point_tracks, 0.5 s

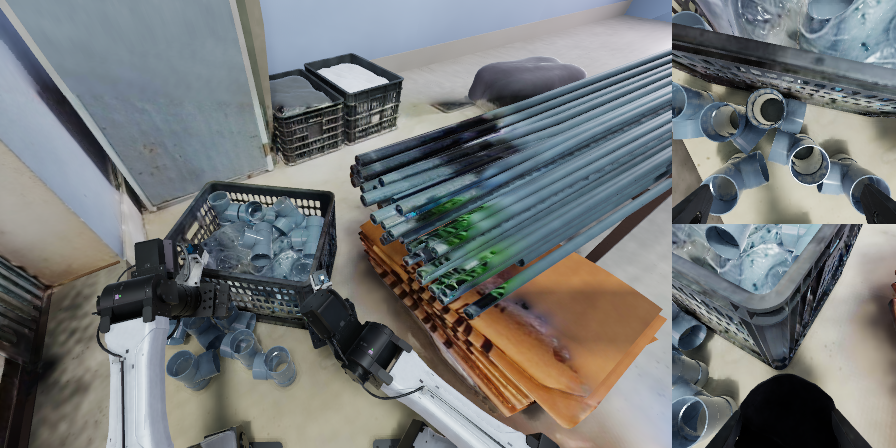R -27 202 657, -27 -3 96, 93 -27 25, 54. L -294 176 648, 1 28 96, 100 -5 1, 95. Camera 888, -3 -68 -73
0: (338.8, 331.5, 0.541)
1: (309.2, 316.8, 0.647)
2: (339.2, 305.9, 0.666)
10: (179.0, 300.0, 0.533)
11: (232.4, 299.8, 0.648)
12: (182.2, 302.4, 0.647)

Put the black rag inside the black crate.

0: (307.1, 264.7, 0.577)
1: (293.3, 260.9, 0.691)
2: (315.1, 255.7, 0.700)
